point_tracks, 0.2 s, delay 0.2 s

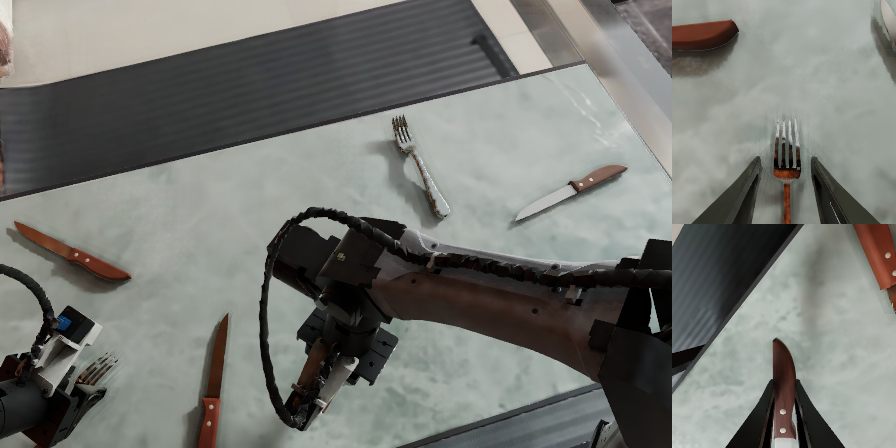R 2 185 636, -14 67 73, -85 -46 26, 21. L -327 206 657, 22 7 97, 86 46 -23, 52. Camera 701, 0 -45 -89
0: (353.2, 320.6, 0.549)
1: (351.6, 381.0, 0.630)
2: (323.7, 363.4, 0.641)
10: (1.5, 410.0, 0.540)
11: (102.6, 398.5, 0.648)
12: (61.2, 369.0, 0.665)

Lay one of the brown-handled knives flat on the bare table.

0: (352.4, 325.8, 0.550)
1: (340.4, 383.4, 0.632)
2: (326.6, 375.1, 0.636)
10: (1.4, 409.9, 0.540)
11: (102.6, 398.5, 0.648)
12: (61.1, 368.9, 0.665)
